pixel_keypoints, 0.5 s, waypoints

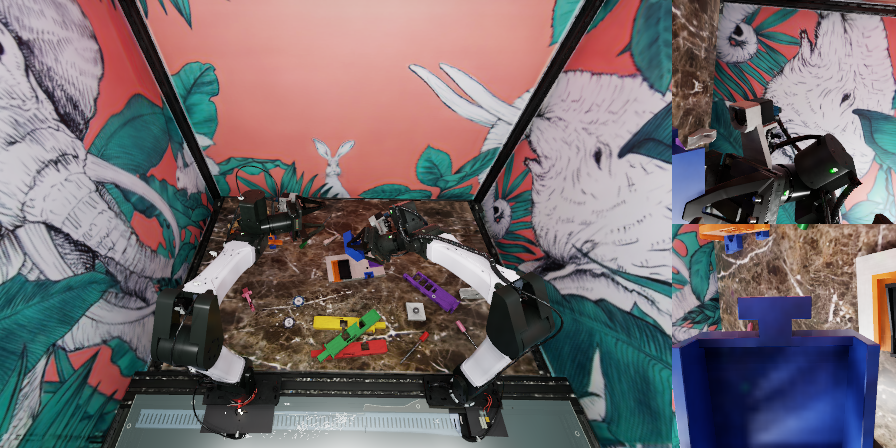R 63 78 821, -79 23 57, 59 52 61, 64. L -46 -23 768, 93 -19 31, 8 -72 -69, 78. Camera 874, 1 -64 -77

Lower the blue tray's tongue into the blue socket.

R554547501521563548540568518 L442501496485467494483509500
